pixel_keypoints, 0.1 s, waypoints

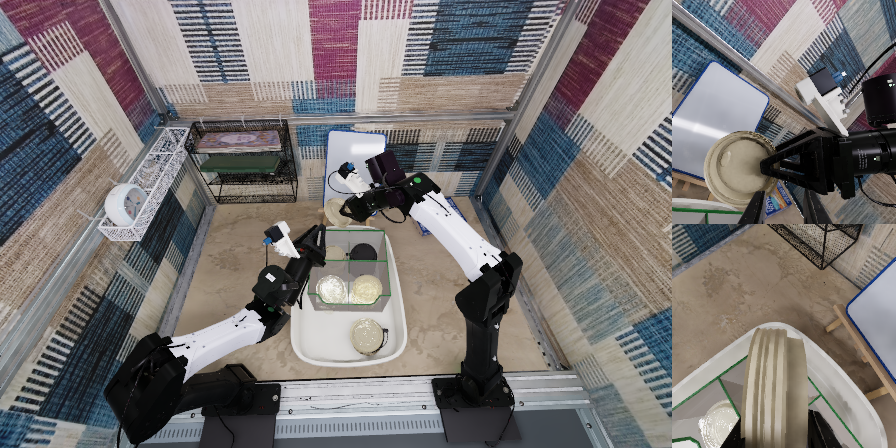R 30 -43 809, -60 16 78, 61 -54 58, 29. L -45 14 723, 40 -83 38, 62 -5 -78, 25. Camera 891, -2 -64 -77

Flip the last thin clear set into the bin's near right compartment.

R530474491505491521513478500 L470591479502539527487540523
